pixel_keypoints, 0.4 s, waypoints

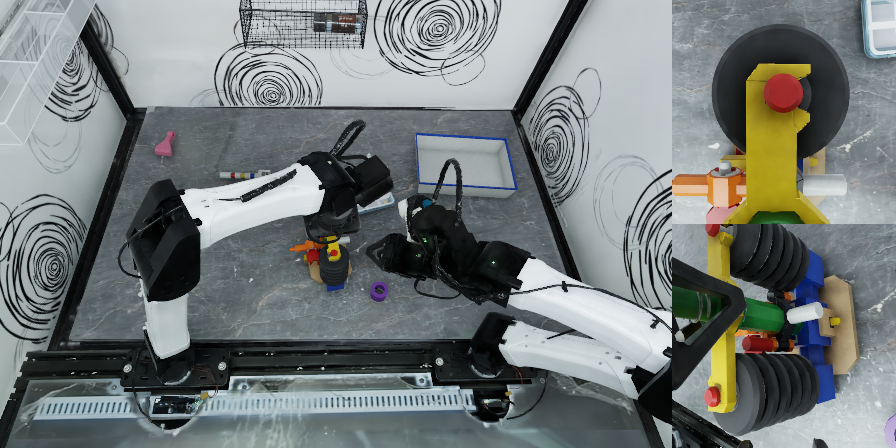R 78 56 785, -64 -5 76, 73 28 63, 29. L -16 3 833, -8 20 98, 98 -16 11, 46. Camera 860, 3 -53 -85

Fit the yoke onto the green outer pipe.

R591554500532539500548548500 L494484504506503501480505506
